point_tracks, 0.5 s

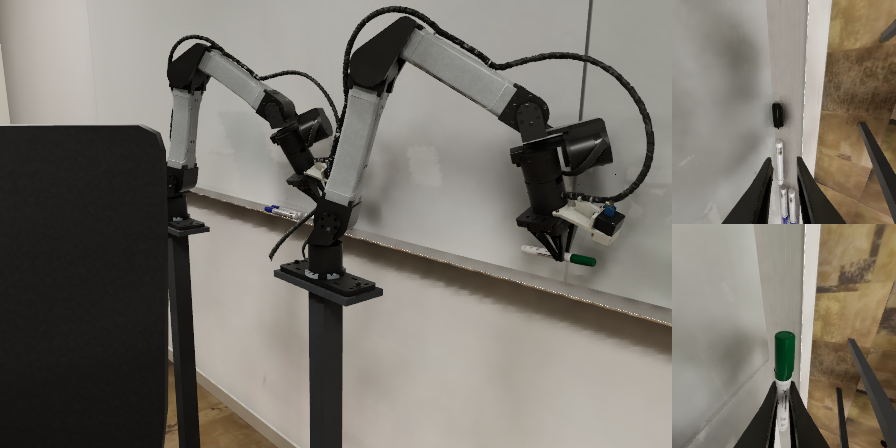R 372 47 954, 34 85 39, -74 50 -45, 13. L -30 -62 1416, 45 80 39, -67 60 -44, 26. Camera 330, 0 -98 -22
0: (545.8, 188.6, 0.907)
1: (566.1, 247.0, 0.962)
2: (554.9, 257.5, 0.947)
10: (300.4, 157.4, 1.369)
11: (317.3, 204.2, 1.406)
12: (330.0, 193.3, 1.426)

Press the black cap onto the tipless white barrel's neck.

0: (576.3, 200.0, 0.879)
1: (595.9, 255.5, 0.938)
2: (590.1, 263.3, 0.930)
10: (305.0, 165.2, 1.382)
11: (322.1, 209.5, 1.429)
12: (334.0, 198.0, 1.448)
